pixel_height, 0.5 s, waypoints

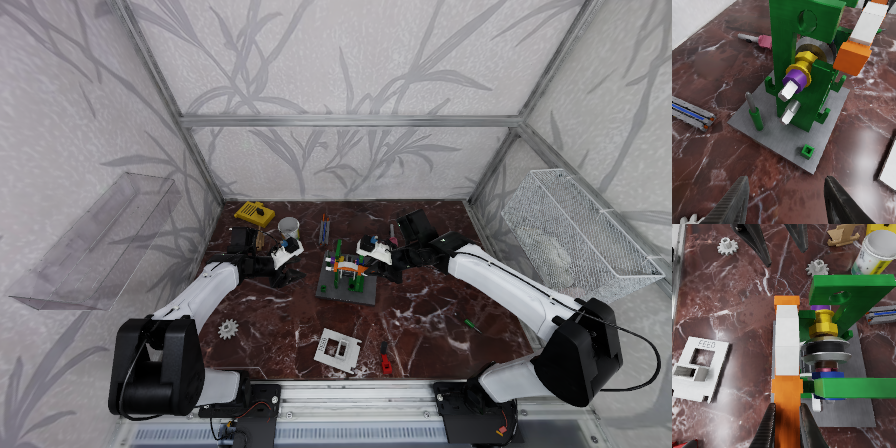R 94 608 338, -71 70 10, 16 1 99, 17. L -110 648 366, 78 56 29, 36 -1 -93, 54. Camera 800, 0 77 64, 100 0 0

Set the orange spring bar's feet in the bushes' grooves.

R369268189500500500484 L299268152500500500501
